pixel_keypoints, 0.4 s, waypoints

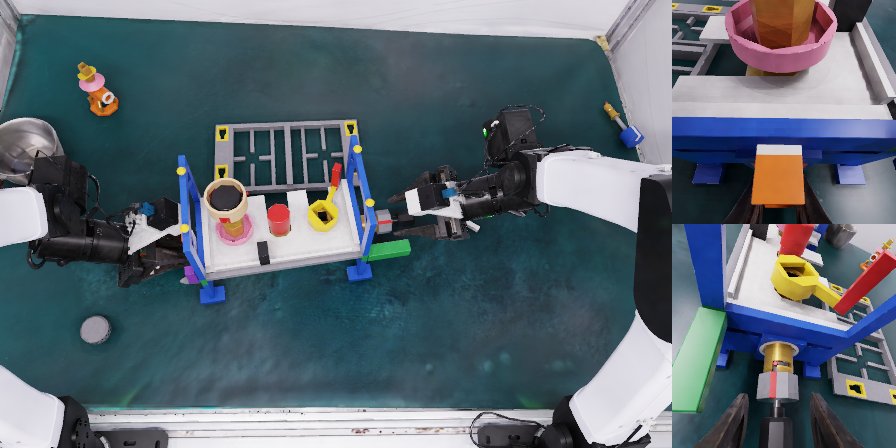R 95 -12 741, -90 21 39, -16 -97 16, 47. L -219 42 735, 78 14 61, 17 88 -43, 21. Camera 724, 5 -44 -90

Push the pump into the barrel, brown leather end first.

R643464506566522505559462506 L266527500353551506352533494
